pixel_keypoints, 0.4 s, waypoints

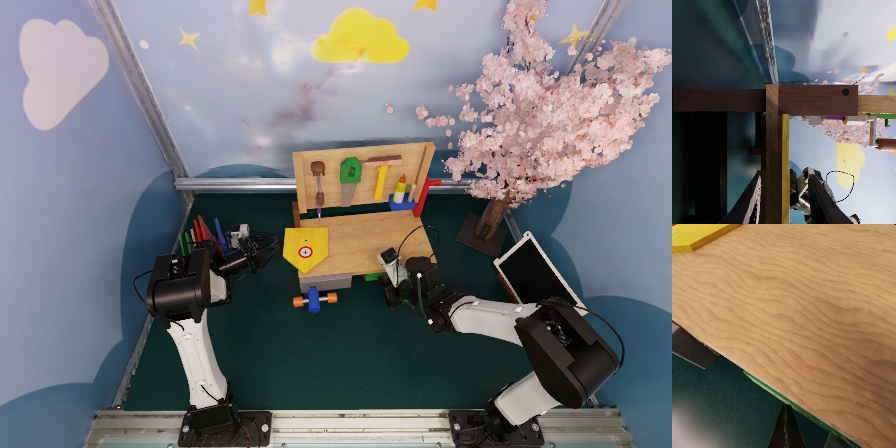R 127 153 916, -52 -13 85, 79 -46 41, 0. L -176 58 947, 85 -40 34, 1 -64 -77, 35. Camera 897, 1 -63 -77

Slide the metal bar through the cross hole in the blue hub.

R580614480545595482550589482 L405553507444518511446533504
